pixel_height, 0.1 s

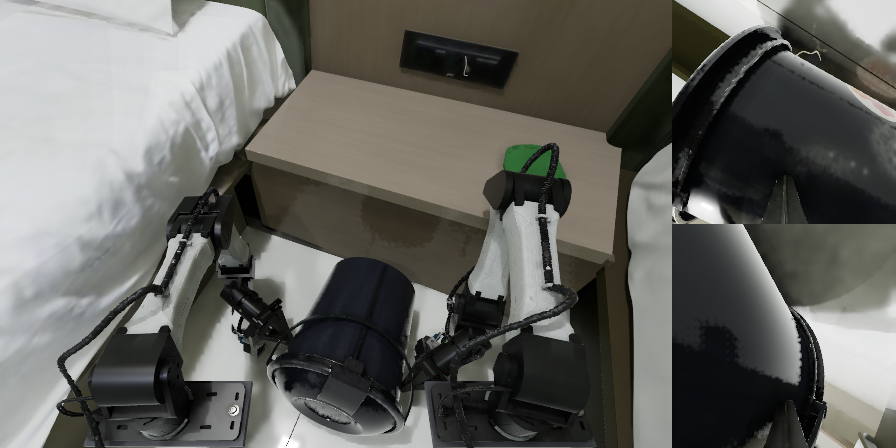R 135 794 173, -76 54 -37, 64 48 -60, 0. L -112 802 271, 78 21 -59, 41 54 73, 0. Camera 914, -1 80 60, 100 1 0

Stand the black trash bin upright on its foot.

R402379165488508513500 L291351155474495494500
